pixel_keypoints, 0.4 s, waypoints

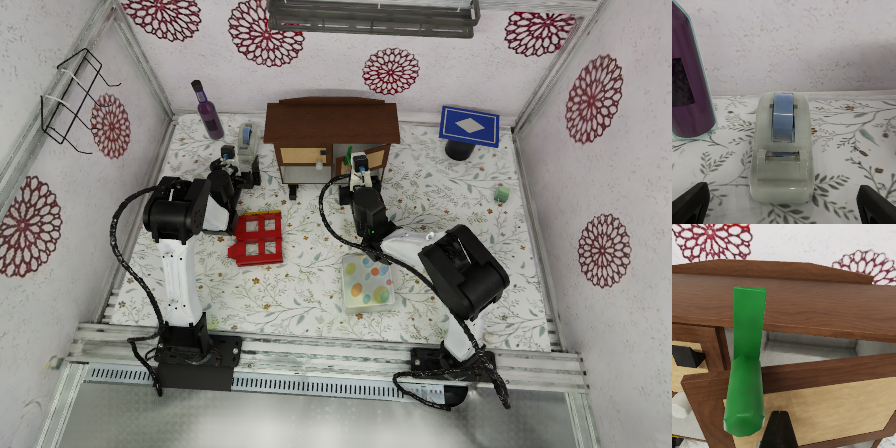R 44 -142 936, -16 -83 54, 99 -14 8, 0. L -284 -195 1100, 8 -81 58, 100 8 -3, 91. Camera 935, 1 -46 -89

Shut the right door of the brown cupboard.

R524472502511416501519415501 L396448500425405500387401500
